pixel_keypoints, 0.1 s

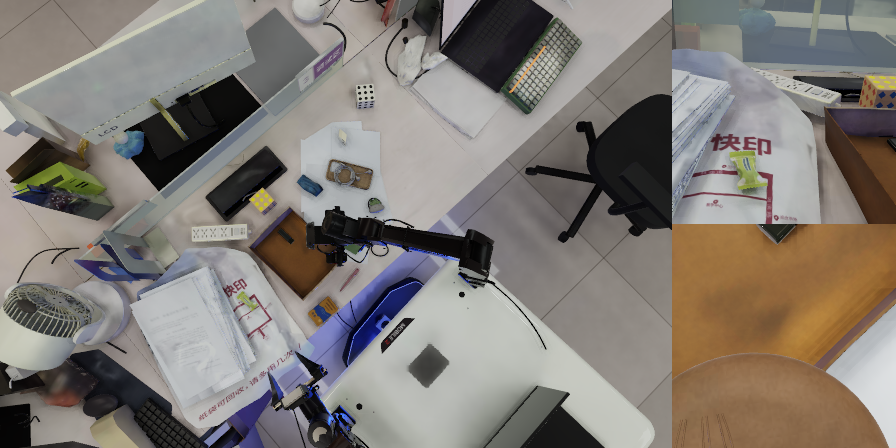R -25 43 1187, -45 13 88, -3 -99 13, 80. L -137 378 1068, -59 -79 15, 81 -59 2, 88. Camera 1279, 0 -13 -99

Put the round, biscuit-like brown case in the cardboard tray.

R500520499483549499482504498 L475768500
